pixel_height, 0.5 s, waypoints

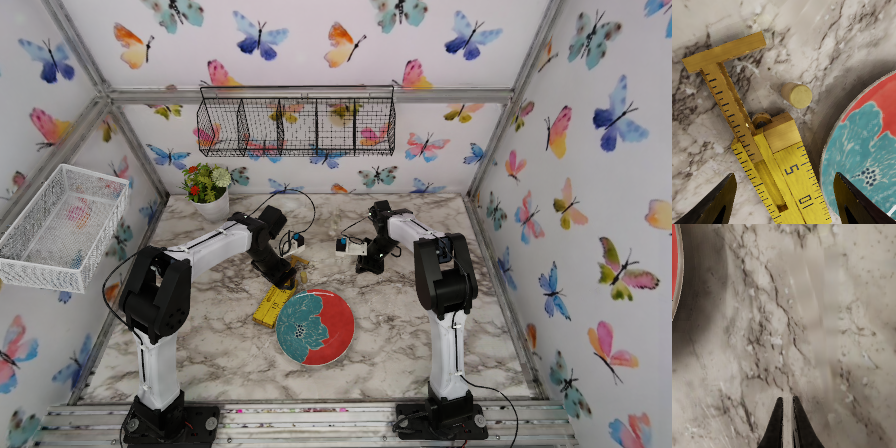R 71 850 518, -42 91 -4, 11 9 99, 7. L -152 819 467, 25 97 0, 71 -18 -68, 76. Camera 884, 0 77 63, 100 0 0

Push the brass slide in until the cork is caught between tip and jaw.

R359263068507495508499 L285275067509460519499
